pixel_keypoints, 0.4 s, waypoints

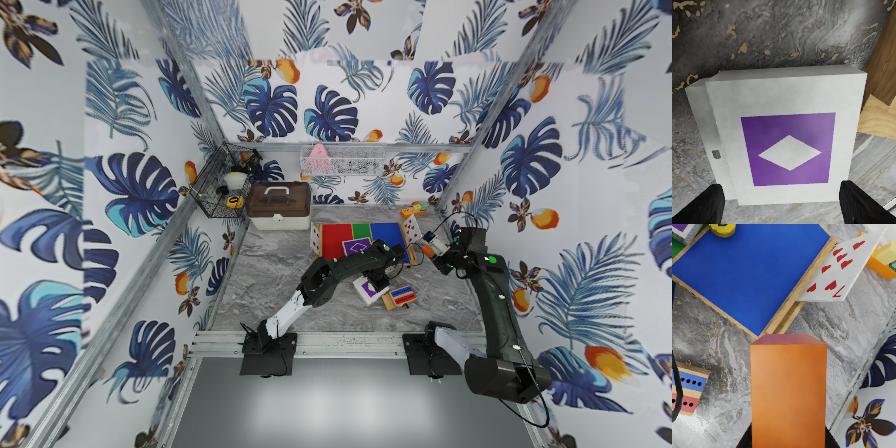R 377 124 753, -7 8 99, 75 -65 11, 29. L 156 253 858, -2 64 77, 55 65 -52, 73. Camera 899, 1 -63 -78

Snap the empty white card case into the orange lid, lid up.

R620553499597552502600546497 L541568503545601499529572507
